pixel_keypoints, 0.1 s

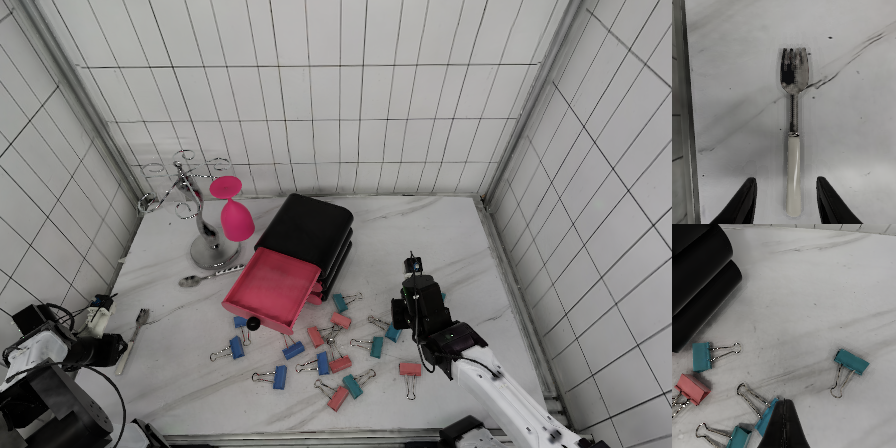R 162 171 848, -7 -14 99, 99 -9 6, 0. L -522 288 864, 3 25 97, 100 5 -4, 45. Camera 901, 0 -65 -76

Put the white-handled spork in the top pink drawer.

R586640498564610498575608498 L244690502293686501269684502
